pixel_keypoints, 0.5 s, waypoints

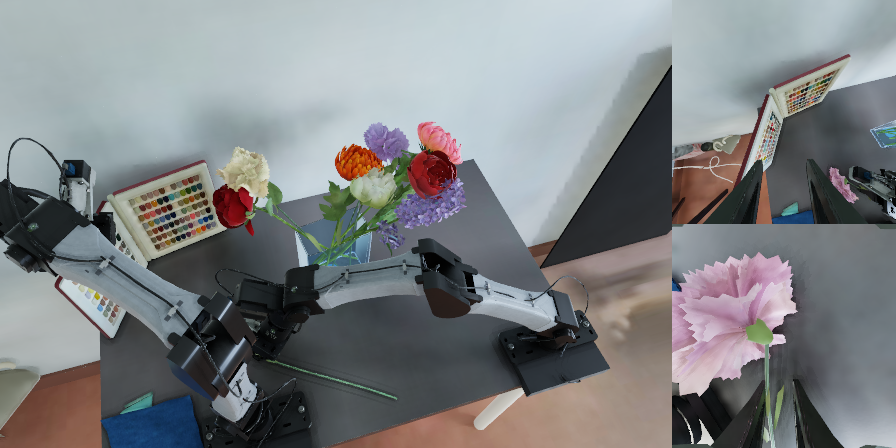R -156 263 1012, -39 63 67, 37 -56 74, 28. L -398 8 814, -11 -14 98, 99 -1 11, 46. Camera 1001, 0 -57 -82

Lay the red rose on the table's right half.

R445631466421691467434661472 L229505505281491504244490507
